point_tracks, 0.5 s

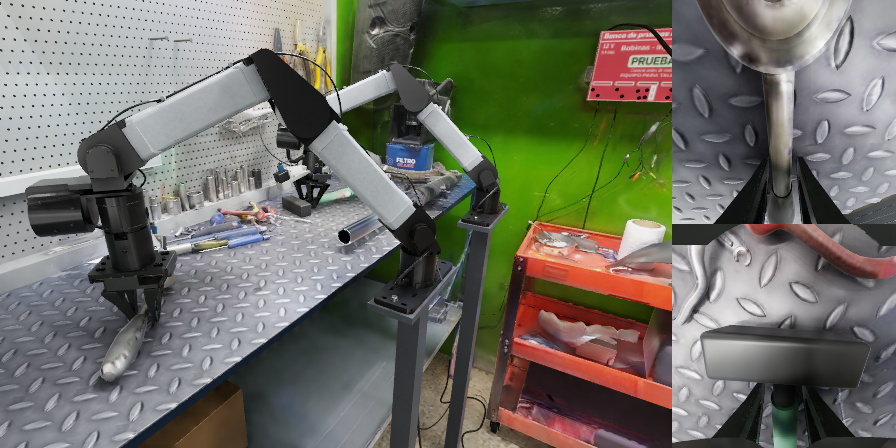R -76 -59 1098, -11 96 24, -65 -25 72, 41. L -286 136 590, 1 94 35, 99 -7 14, 29. Camera 352, 0 -93 -36
0: (313.0, 159.8, 1.069)
1: (315.6, 205.3, 1.076)
2: (302.5, 200.6, 1.120)
10: (129.8, 241.1, 0.548)
11: (162.8, 313.0, 0.593)
12: (128.3, 316.3, 0.587)

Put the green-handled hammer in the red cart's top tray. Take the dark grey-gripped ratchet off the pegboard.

0: (312.4, 156.5, 1.066)
1: (310.5, 200.8, 1.086)
2: (304.5, 198.6, 1.106)
10: (128.2, 235.2, 0.544)
11: (150.0, 309.1, 0.588)
12: (135.8, 310.3, 0.585)
